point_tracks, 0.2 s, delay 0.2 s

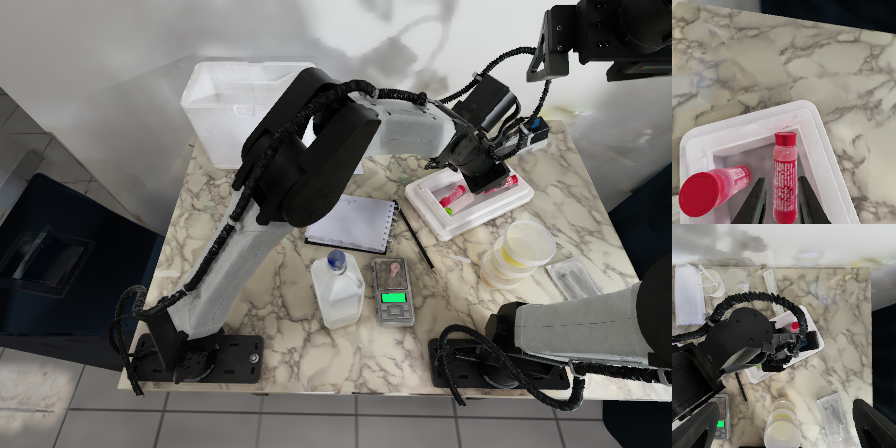R 286 -182 394, 1 5 100, 100 -1 -1, 94. L 312 -89 641, 71 24 66, 19 84 -51, 23. Camera 560, -1 -52 -86
0: (678.2, -1.6, 0.275)
1: (527.2, 72.3, 0.395)
2: (623.2, 71.2, 0.394)
10: (468.9, 154.5, 0.562)
11: (501.5, 186.9, 0.630)
12: (491.8, 169.8, 0.652)

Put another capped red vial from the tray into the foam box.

0: (678.3, -1.7, 0.274)
1: (527.2, 72.3, 0.395)
2: (623.3, 71.2, 0.394)
10: (465.8, 161.0, 0.579)
11: (496.4, 192.9, 0.648)
12: (487.6, 176.8, 0.669)
